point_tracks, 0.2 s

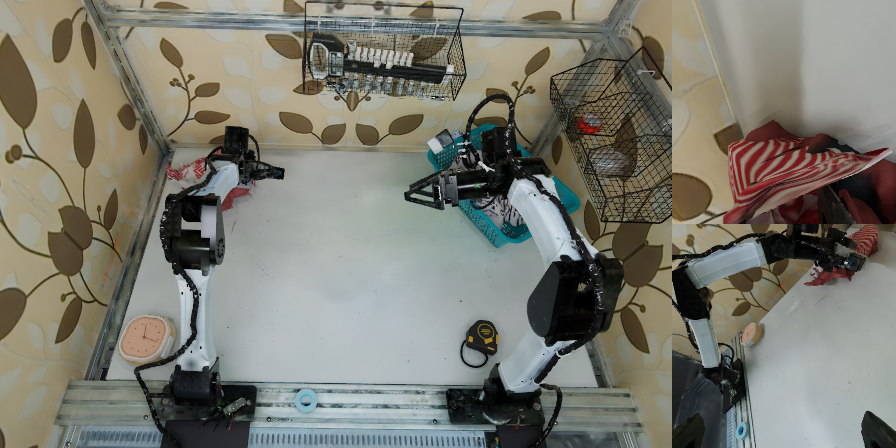R 160 -68 854, -95 9 30, 28 -22 93, 94. L -261 -157 1179, -10 -10 99, -12 99 9, 34. Camera 961, 1 -55 -84
0: (473.9, 184.5, 0.818)
1: (410.1, 195.7, 0.801)
2: (415.8, 187.6, 0.907)
10: (239.1, 167.9, 1.060)
11: (243.7, 178.7, 1.181)
12: (245.6, 159.9, 1.176)

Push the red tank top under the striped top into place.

10: (241.3, 169.6, 1.062)
11: (246.7, 175.4, 1.182)
12: (247.6, 168.4, 1.180)
